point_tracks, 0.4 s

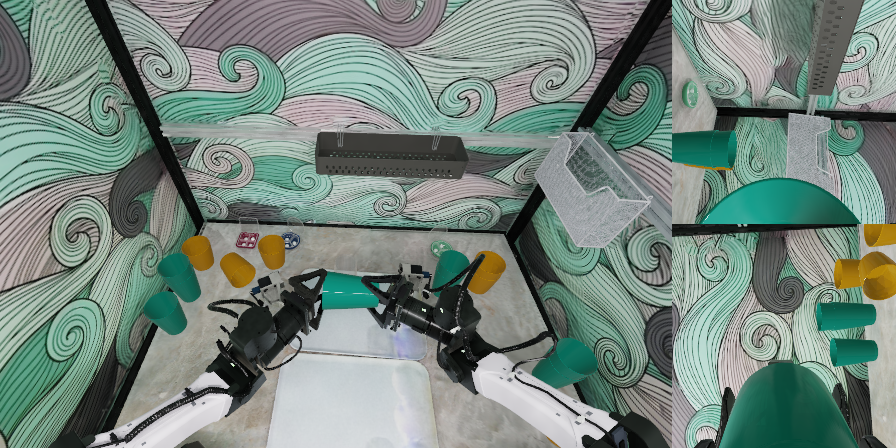R 65 142 678, -86 -35 37, 1 71 70, 65. L -30 135 683, 62 -56 56, 1 -70 -71, 91. Camera 852, 1 -69 -72
0: (419.8, 316.0, 0.633)
1: (367.4, 278.4, 0.648)
2: (365.3, 300.9, 0.708)
10: (282.7, 327.6, 0.616)
11: (321.4, 271.2, 0.644)
12: (322.7, 300.3, 0.723)

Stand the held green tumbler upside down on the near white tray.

0: (431.6, 321.9, 0.623)
1: (376.0, 291.8, 0.653)
2: (375.6, 302.8, 0.685)
10: (263.3, 331.2, 0.607)
11: (304.2, 274.2, 0.636)
12: (306.0, 303.7, 0.715)
